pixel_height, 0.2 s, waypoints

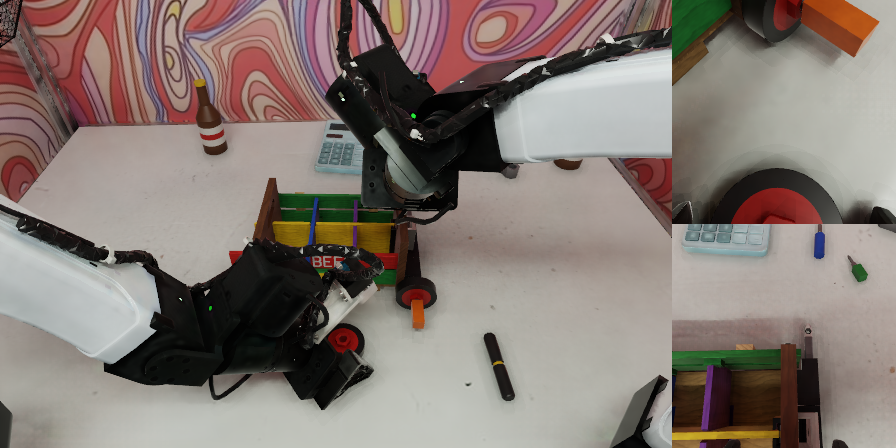R 76 345 440, 5 71 70, 100 1 -8, 39. L -4 480 299, 59 70 40, 56 0 -83, 83. Camera 495, -2 68 74, 100 3 0

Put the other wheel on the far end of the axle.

R403188150500500500501 L343344017500500499497
